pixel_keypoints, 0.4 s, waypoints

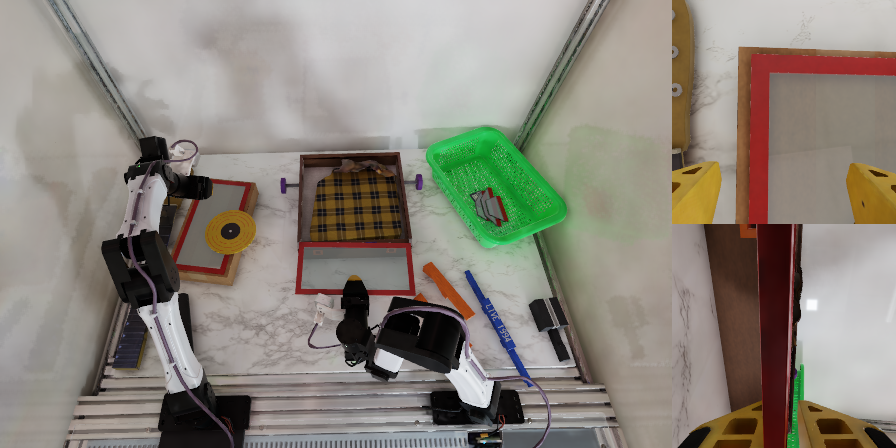R 46 143 983, -1 -80 59, -4 -59 -80, 11. L -390 -99 1084, 13 1 99, 99 8 -13, 60. Camera 986, -1 -52 -85

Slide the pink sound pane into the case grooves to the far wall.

R519649504517586507517576502 L338440500376448499347445500
